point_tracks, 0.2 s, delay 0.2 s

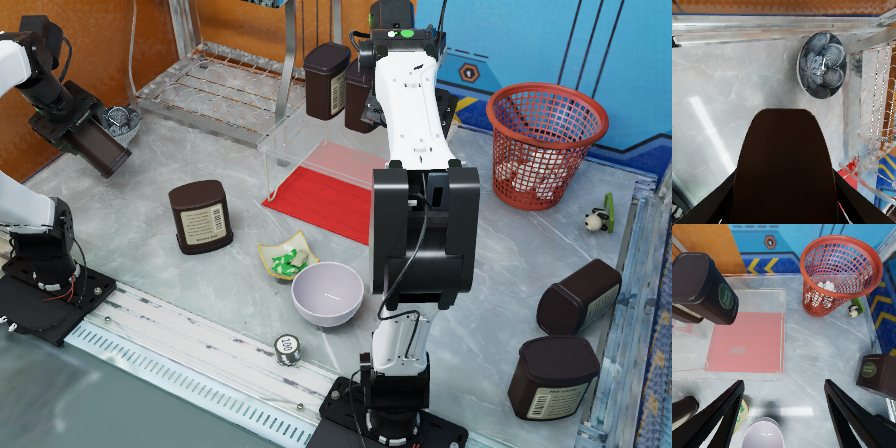R 121 -148 941, 30 18 94, 89 30 -34, 83. L -460 -163 1150, 8 36 93, 60 -76 24, 66. Camera 807, 0 -73 -68
0: (400.6, 95.1, 0.828)
1: (385.4, 116.7, 0.958)
2: (449.8, 133.4, 0.923)
10: (51.0, 99.0, 1.038)
11: (100.2, 117.9, 1.160)
12: (67.3, 152.2, 1.139)

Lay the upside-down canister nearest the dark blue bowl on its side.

0: (417.0, 125.4, 0.798)
1: (396.9, 148.8, 0.927)
2: (464.2, 167.0, 0.892)
10: (51.0, 91.8, 1.034)
11: (97.8, 120.4, 1.148)
12: (83.5, 140.3, 1.136)
